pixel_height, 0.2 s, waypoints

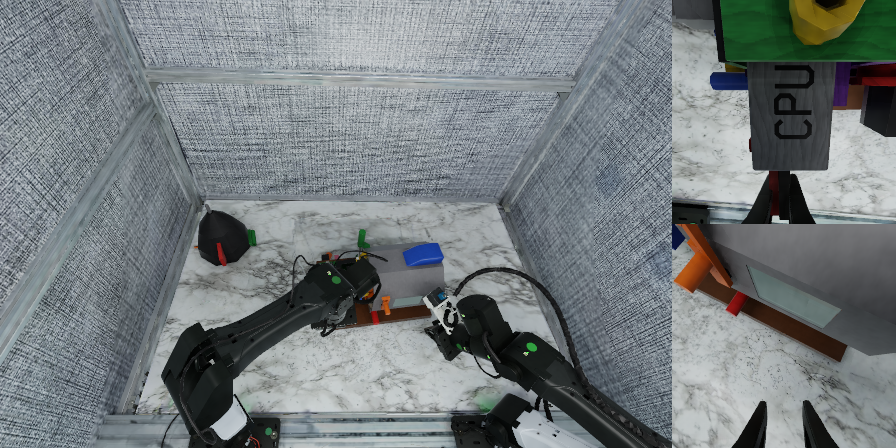R 256 766 299, -37 78 50, 81 1 59, 26. L 9 753 315, -1 98 22, 99 -1 13, 11. Camera 900, 2 78 63, 100 -3 0

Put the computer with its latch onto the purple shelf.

R433328133500500500501 L332317147501500500489
